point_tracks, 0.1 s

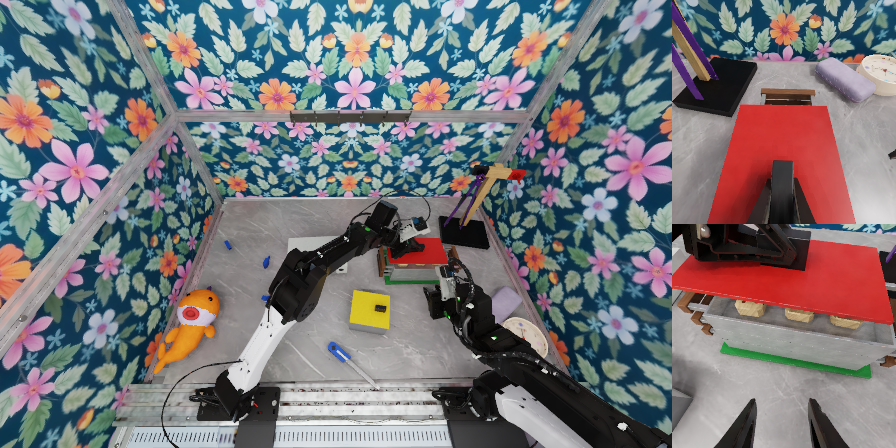R 290 197 742, -17 -26 95, 98 -16 13, 36. L 264 75 798, 89 28 35, 1 77 -64, 14. Camera 804, 0 -63 -77
0: (457.8, 313.3, 0.628)
1: (423.5, 291.0, 0.738)
2: (440.8, 287.4, 0.746)
10: (387.0, 237.4, 0.756)
11: (418.5, 251.4, 0.787)
12: (416.2, 242.8, 0.809)

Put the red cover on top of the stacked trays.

0: (457.8, 313.2, 0.628)
1: (423.5, 291.1, 0.738)
2: (440.9, 287.3, 0.746)
10: (391.2, 237.3, 0.752)
11: (422.6, 249.3, 0.787)
12: (421.3, 244.1, 0.799)
